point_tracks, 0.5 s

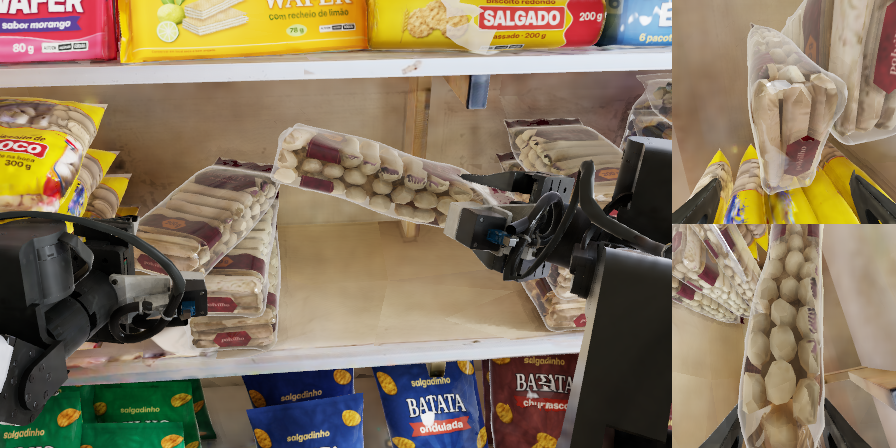R 137 -19 621, -69 -29 66, 18 -96 -23, 50. L -230 42 682, 14 -31 94, -3 95 32, 91. Camera 534, 0 -85 -52
0: (579.7, 241.0, 0.542)
1: (460.4, 237.8, 0.630)
2: (476.0, 172.1, 0.613)
10: (75.0, 308.0, 0.569)
11: (137.0, 305.1, 0.700)
12: (129.7, 214.5, 0.664)

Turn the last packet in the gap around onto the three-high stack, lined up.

0: (579.7, 241.0, 0.542)
1: (461.0, 234.9, 0.629)
2: (475.2, 175.2, 0.614)
10: (96.8, 289.8, 0.608)
11: (151.8, 290.2, 0.737)
12: (146.9, 207.8, 0.705)
